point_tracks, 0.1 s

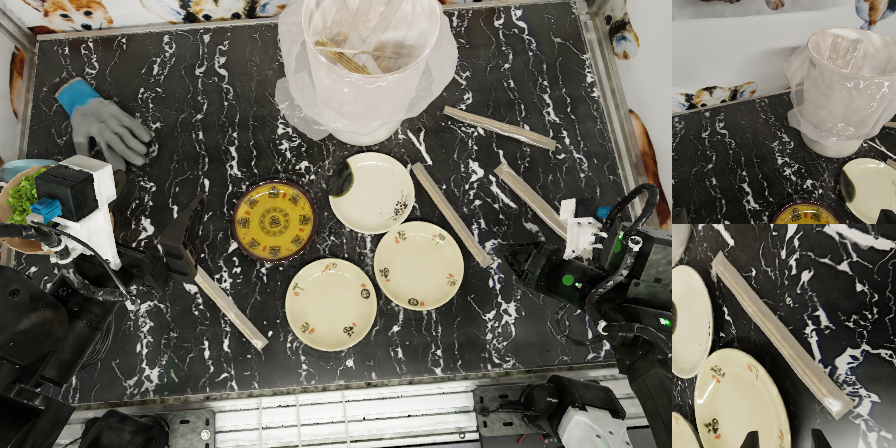R 272 45 664, -44 -32 84, 79 31 53, 25. L -190 -30 452, 31 -80 52, 95 29 -13, 92. Camera 746, -1 -24 -97
0: (584.2, 288.0, 0.563)
1: (504.0, 249.0, 0.652)
2: (520.5, 257.0, 0.676)
10: (85.3, 296.4, 0.389)
11: (203.8, 210.3, 0.444)
12: (108.1, 180.6, 0.459)

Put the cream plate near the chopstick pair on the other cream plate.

0: (586.1, 300.1, 0.554)
1: (496.7, 266.3, 0.633)
2: (509.8, 275.6, 0.661)
